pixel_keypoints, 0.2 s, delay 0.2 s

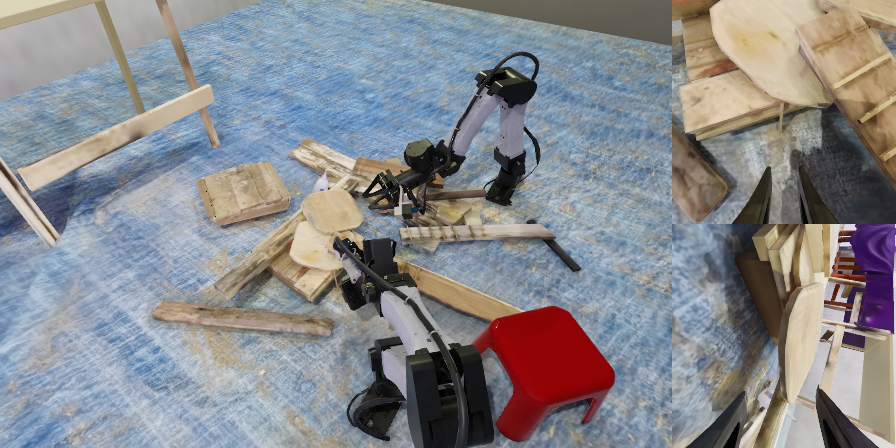R 97 -67 1141, -89 46 8, -34 -52 -78, 55. L 34 151 949, -35 13 93, 83 -41 37, 20. Camera 844, 0 -71 -70

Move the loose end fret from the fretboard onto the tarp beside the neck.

R571436500537477503530453497 L531599512518585512501597510
